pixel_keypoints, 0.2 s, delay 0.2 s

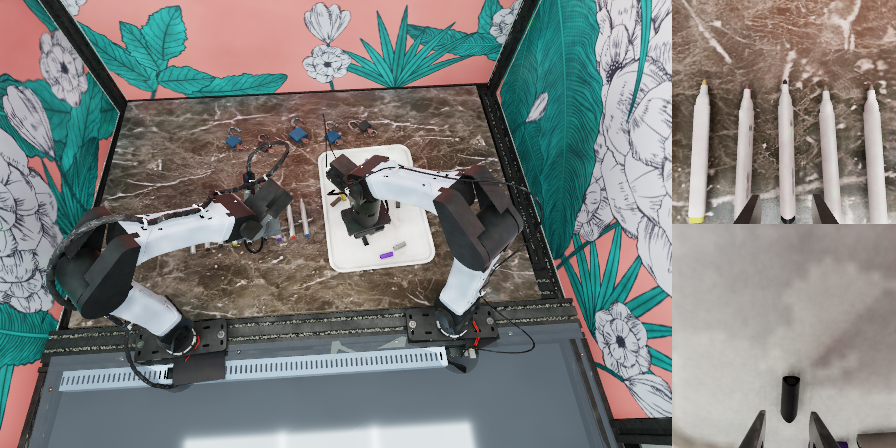R 69 23 947, 2 46 89, 95 -29 13, 26. L -187 -3 947, -10 -4 99, 98 -17 10, 30. Camera 888, -2 -47 -88

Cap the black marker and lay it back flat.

R531486518521524517536517516 L420502506434499505417503506
